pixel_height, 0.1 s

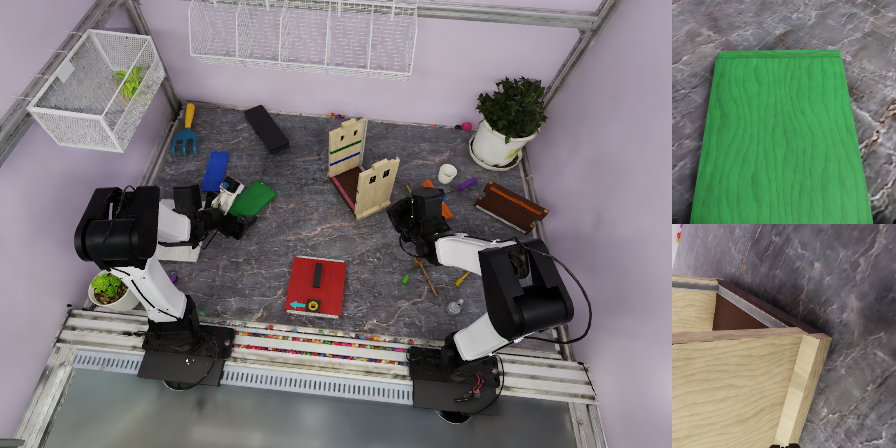R 170 817 518, -30 61 74, 49 76 -43, 0. L -247 875 545, 50 60 63, 78 0 -62, 88. Camera 888, 2 87 50, 100 -2 0

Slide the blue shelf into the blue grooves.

R393210071 L241208013499497501501
